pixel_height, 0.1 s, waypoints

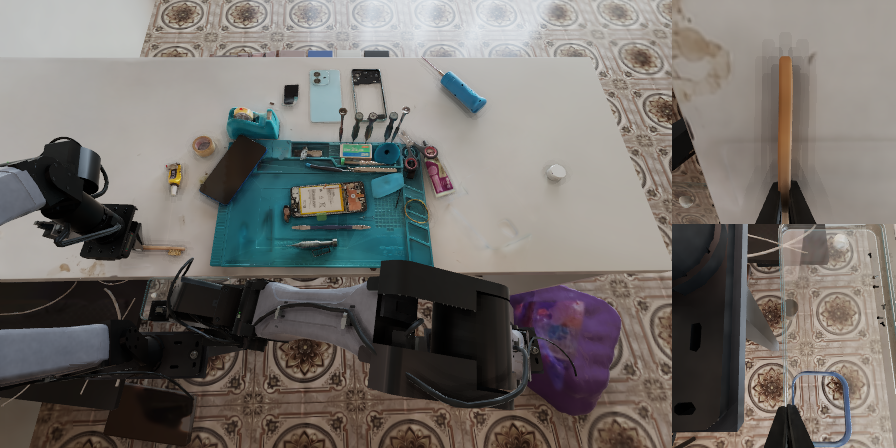R -228 611 30, -56 83 -1, 0 2 100, 2. L -398 596 167, -2 100 -7, 2 7 100, 6. Camera 607, 1 94 34, 100 -1 0

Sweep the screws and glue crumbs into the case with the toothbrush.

R214315000502502501498 L132278007502498499494
